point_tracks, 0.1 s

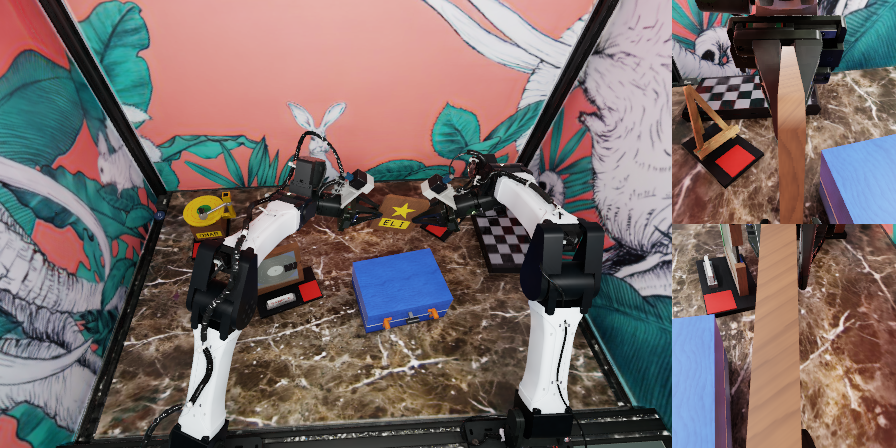R 194 -16 848, -89 26 37, 0 -82 58, 8. L 97 -29 830, 97 13 19, 0 82 -58, 19. Camera 827, -1 -63 -78
0: (467.8, 203.5, 0.804)
1: (417.2, 222.1, 0.840)
2: (415.7, 212.7, 0.856)
10: (327.3, 204.4, 0.808)
11: (377.6, 218.3, 0.819)
12: (376.5, 205.2, 0.841)

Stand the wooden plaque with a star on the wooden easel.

0: (467.8, 203.5, 0.804)
1: (417.0, 220.7, 0.843)
2: (415.9, 214.0, 0.854)
10: (312.2, 202.8, 0.798)
11: (363.6, 216.0, 0.809)
12: (362.7, 202.9, 0.831)
